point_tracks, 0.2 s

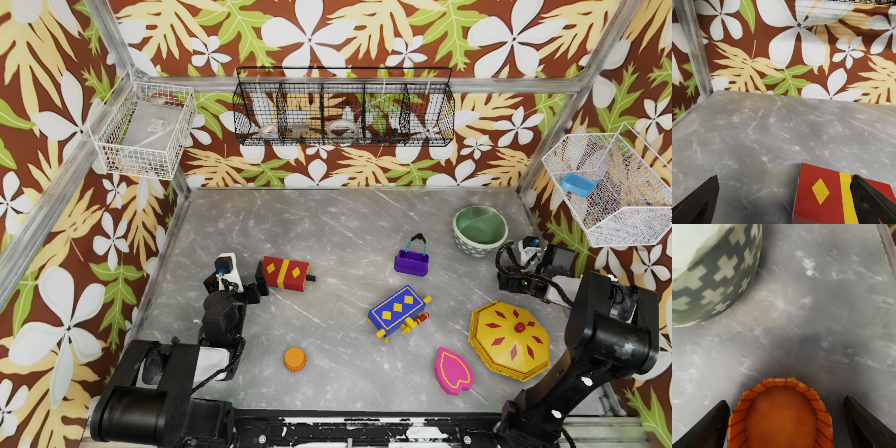R 498 148 995, 5 1 100, 99 9 -5, 79. L -234 107 880, -4 -68 73, 100 -8 -2, 92. Camera 888, 0 -63 -78
0: (536.4, 283.8, 0.876)
1: (496.6, 275.3, 0.998)
2: (532.8, 278.7, 0.993)
10: (233.0, 309.3, 0.792)
11: (263.8, 265.8, 0.879)
12: (218.6, 269.4, 0.881)

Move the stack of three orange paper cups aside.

0: (535.9, 283.4, 0.876)
1: (497.7, 274.5, 0.999)
2: (532.2, 277.9, 0.992)
